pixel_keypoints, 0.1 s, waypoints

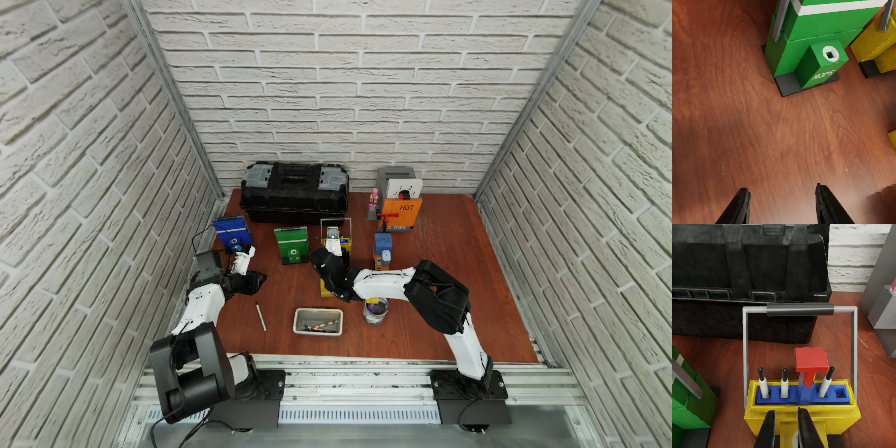R -11 72 924, -3 -52 85, 100 -3 2, 13. L -252 169 871, 37 -1 93, 93 7 -37, 41. Camera 885, 1 -62 -78

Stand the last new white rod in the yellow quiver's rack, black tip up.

R498566500494531500501531500 L397587484426589495411591480
